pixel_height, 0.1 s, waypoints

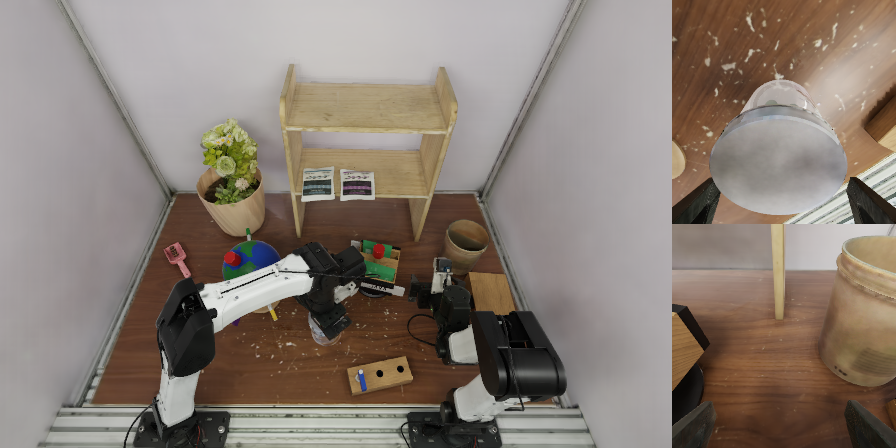R 266 821 482, 0 37 93, 100 1 -1, 93. L -34 776 342, -1 100 -1, 64 0 -77, 94. Camera 883, 0 77 64, 100 0 0

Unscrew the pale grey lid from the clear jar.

L328315101500500500500
